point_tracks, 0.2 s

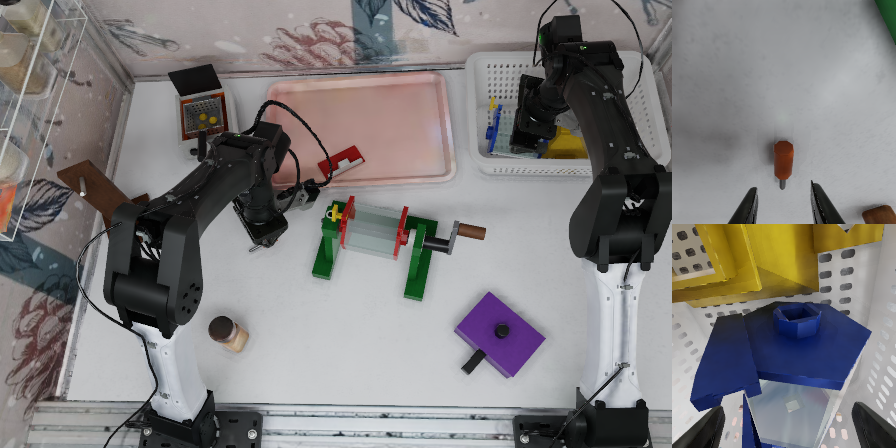R 352 -186 954, -5 19 98, -22 96 -19, 90. L -136 21 948, -3 51 86, 51 75 -43, 35. Camera 905, -8 -40 -91
0: (550.0, 99.3, 0.836)
1: (524.8, 100.3, 0.964)
2: (516.3, 153.4, 0.943)
10: (257.1, 200.3, 0.845)
11: (270.7, 246.2, 0.937)
12: (257.6, 224.0, 0.960)

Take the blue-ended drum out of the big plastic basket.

0: (550.8, 100.2, 0.832)
1: (525.3, 101.6, 0.961)
2: (516.9, 155.1, 0.939)
10: (255.9, 194.7, 0.828)
11: (271.4, 239.8, 0.923)
12: (258.0, 216.7, 0.946)
